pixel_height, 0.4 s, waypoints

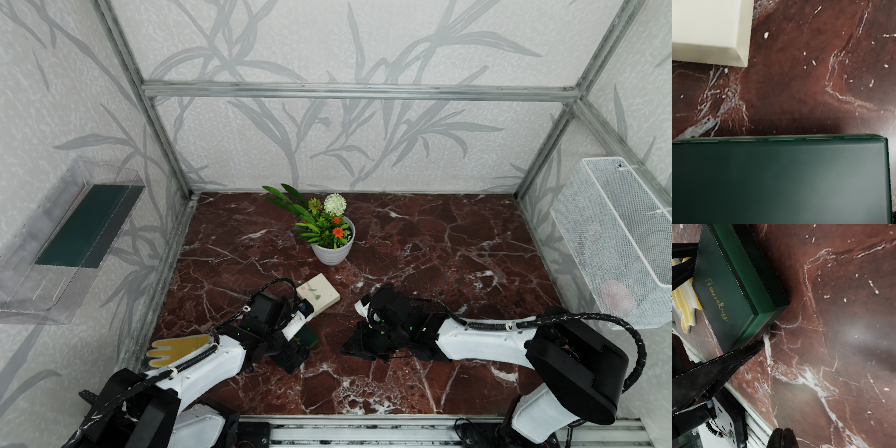R 31 816 290, -75 66 1, 66 75 -3, 0. L -96 858 327, 37 86 34, 69 -1 -73, 95. Camera 885, 1 77 63, 100 -1 0

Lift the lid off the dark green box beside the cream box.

R345350068500500501500 L294339028502499499500
